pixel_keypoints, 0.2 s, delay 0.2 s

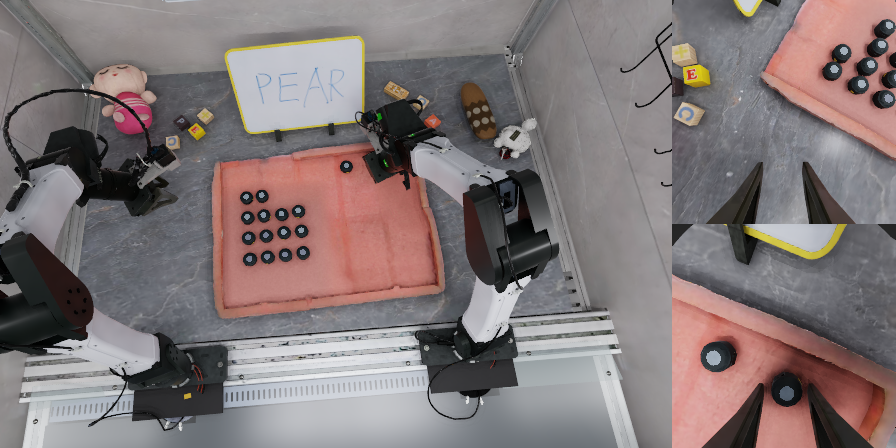R 101 -143 886, -20 -4 98, 87 -47 16, 46. L -371 -71 807, 42 1 91, 57 78 -27, 42. Camera 827, 0 -30 -95

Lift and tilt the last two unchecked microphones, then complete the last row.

R560402506532419507551403504 L288439491347465493332429494
